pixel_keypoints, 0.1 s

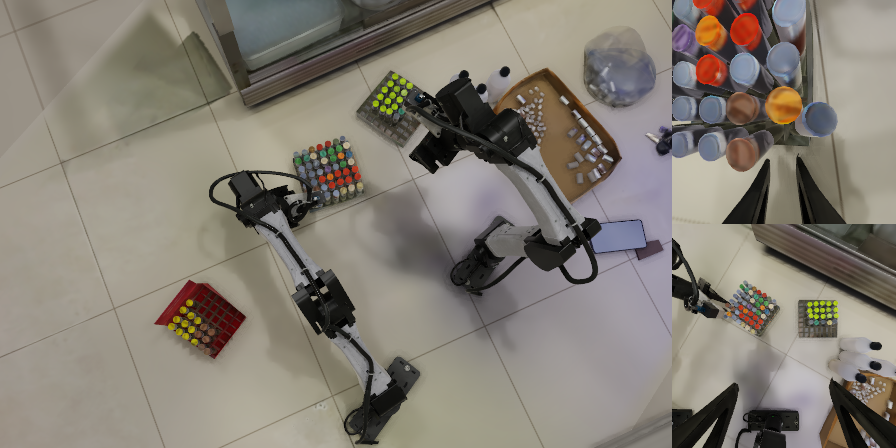R 186 -174 1184, -38 -10 92, 60 -78 17, 92. L -98 -49 1435, 38 -16 91, 29 95 4, 24. Camera 1436, 0 -19 -98

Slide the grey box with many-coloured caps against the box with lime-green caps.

R624369500575404500606342500 L438482504463482503459461503
